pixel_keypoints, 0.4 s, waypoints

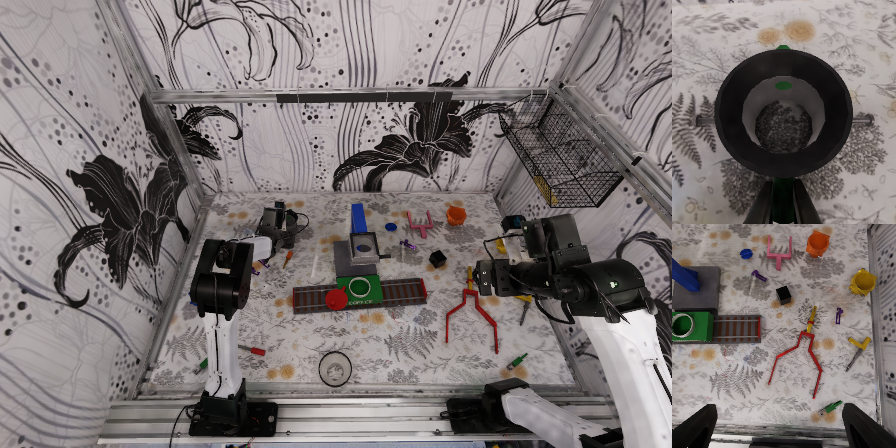R 338 105 661, -2 10 99, 100 -5 3, 91. L -177 37 1090, 6 -7 100, 100 5 -6, 14. Camera 897, -1 -64 -77

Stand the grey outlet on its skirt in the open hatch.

R699581499636577500688573499 L438511469450506472444505471
